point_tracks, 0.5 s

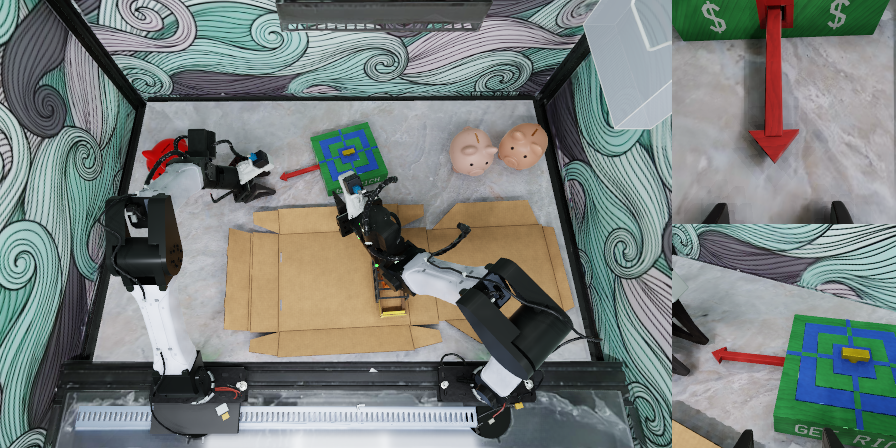R 16 -72 850, -44 -68 59, 89 -43 16, 33. L -177 -106 977, 73 0 68, 30 90 -32, 50. Camera 893, 0 -35 -94
0: (369.4, 228.9, 0.780)
1: (332.7, 197.1, 0.846)
2: (353.6, 187.3, 0.855)
10: (224.0, 179.5, 0.895)
11: (270.8, 194.8, 0.966)
12: (264.2, 171.5, 0.988)

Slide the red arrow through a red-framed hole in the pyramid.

0: (369.4, 229.0, 0.780)
1: (332.6, 197.4, 0.846)
2: (353.7, 187.3, 0.855)
10: (232.0, 176.7, 0.894)
11: (275.7, 185.3, 0.973)
12: (272.5, 174.7, 0.982)
